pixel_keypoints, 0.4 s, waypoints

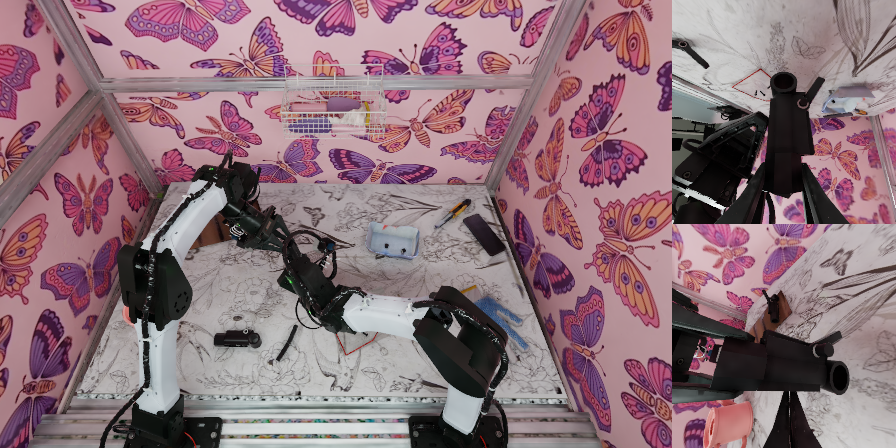R -110 106 868, -44 -31 84, 69 48 54, 0. L -119 52 850, 72 57 40, 25 -75 61, 30. Camera 884, -1 -62 -78

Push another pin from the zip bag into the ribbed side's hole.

R477594505457557506463563506 L410494495452534480449543500
